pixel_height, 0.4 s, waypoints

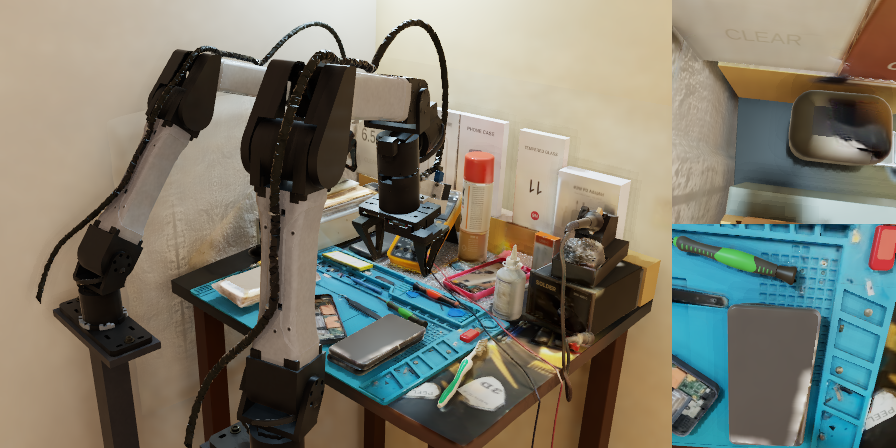R 93 448 963, 6 99 9, 77 1 -64, 85. L 16 461 1469, 42 76 49, 75 1 -66, 44. Camera 592, 0 38 93, 100 0 0

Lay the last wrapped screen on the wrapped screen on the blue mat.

R400255151503498497499 L346172113499500503499
